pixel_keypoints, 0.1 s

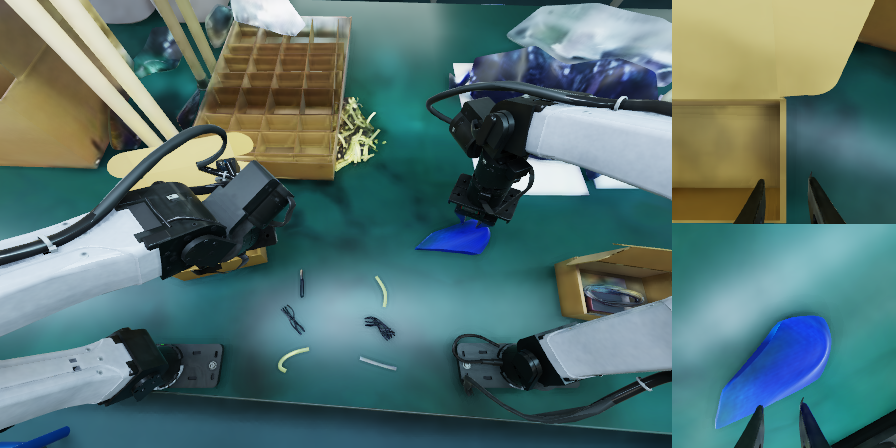R 269 -7 543, 19 48 86, 84 37 -39, 22. L -157 7 513, -9 -6 99, 97 -22 7, 27. Camera 570, -1 -39 -92

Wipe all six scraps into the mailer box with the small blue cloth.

R649444518624494511643504515 L401512519428500515407507515
